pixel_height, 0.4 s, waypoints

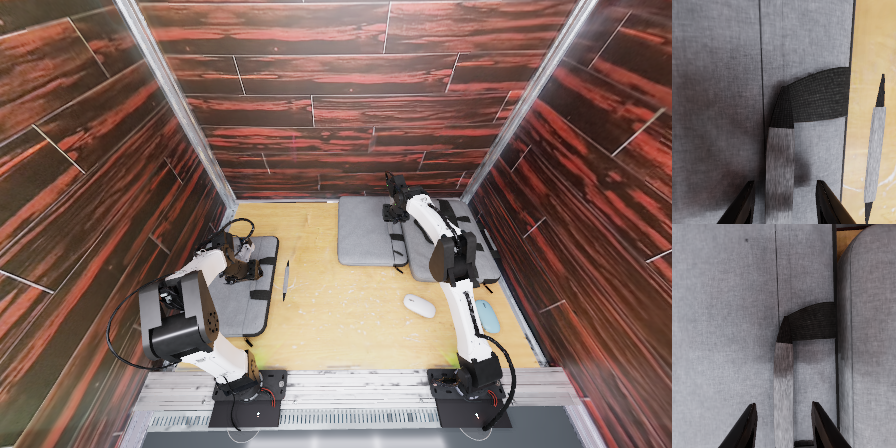R 234 726 615, 2 92 39, 100 0 -5, 41. L -304 755 371, 20 94 28, 98 -21 1, 40. Camera 801, 0 78 63, 100 1 0

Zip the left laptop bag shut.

R391220059502499500496 L251269093499499502502
